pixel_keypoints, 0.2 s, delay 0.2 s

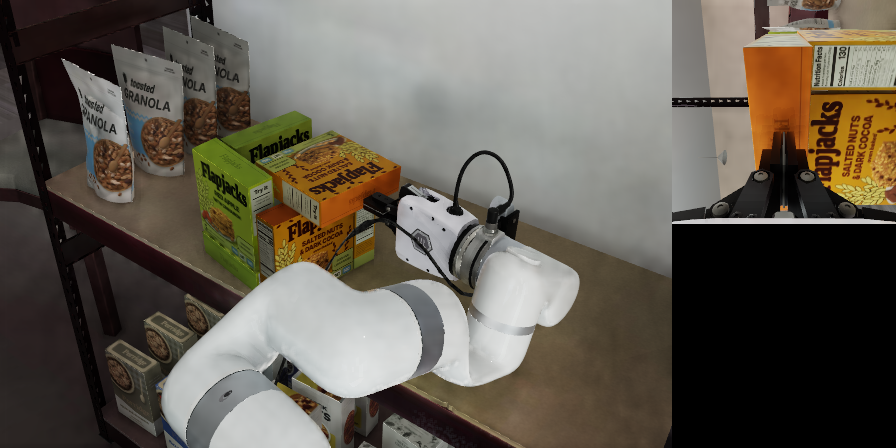R 56 -30 1067, -71 -40 58, -1 83 56, 0. Camera 744, 0 -83 -56

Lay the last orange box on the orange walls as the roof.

R589515498528452503527469503
